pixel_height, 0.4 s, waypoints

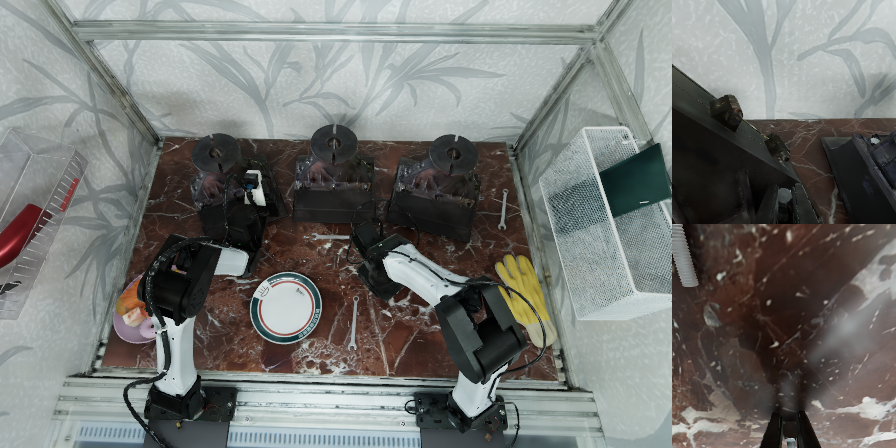R 98 914 250, -1 100 -1, 63 0 -78, 10. L -204 833 520, 6 12 99, 100 -2 -6, 10. Camera 927, -1 90 43, 100 1 0

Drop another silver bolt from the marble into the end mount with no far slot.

R378289011498500499490 L264183087499501501490
